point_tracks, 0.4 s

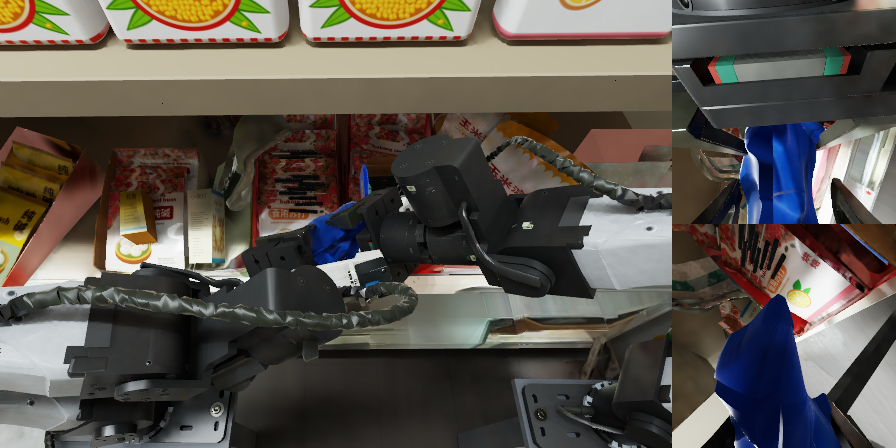R 5 20 494, -71 5 71, 35 89 29, 53. L -24 38 470, 35 -37 86, 29 92 28, 64. Camera 595, -1 -53 -85
0: (420.9, 237.1, 0.409)
1: (329.6, 213.7, 0.484)
2: (349.4, 264.1, 0.505)
10: (266.0, 312.0, 0.367)
11: (326.2, 285.8, 0.482)
12: (305.3, 223.6, 0.458)

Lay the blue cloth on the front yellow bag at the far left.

0: (421.4, 237.4, 0.410)
1: (330.3, 214.4, 0.484)
2: (348.6, 261.8, 0.504)
10: (268.7, 308.5, 0.360)
11: (329.2, 273.0, 0.471)
12: (309.6, 221.7, 0.450)
